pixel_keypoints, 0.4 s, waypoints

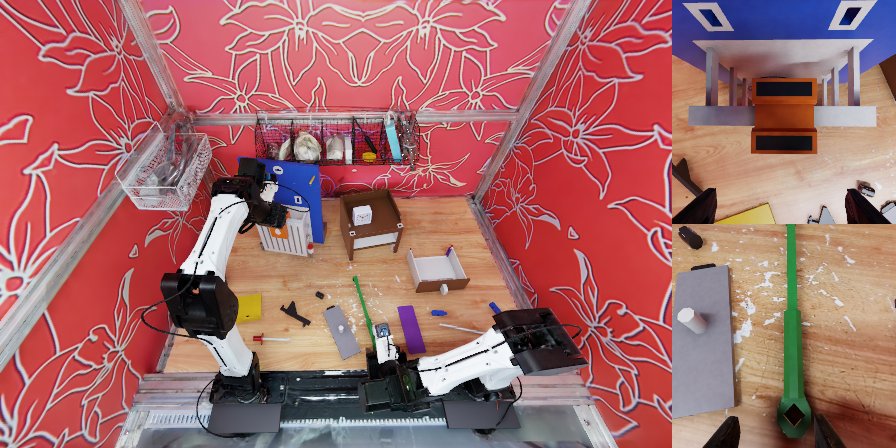R 114 357 770, -21 -9 97, 97 -15 20, 46. L -200 -12 822, 7 25 97, 98 16 -11, 78. Camera 862, -1 -66 -75

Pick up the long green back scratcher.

R561728508534689510553681504 L420473502452494500418487504
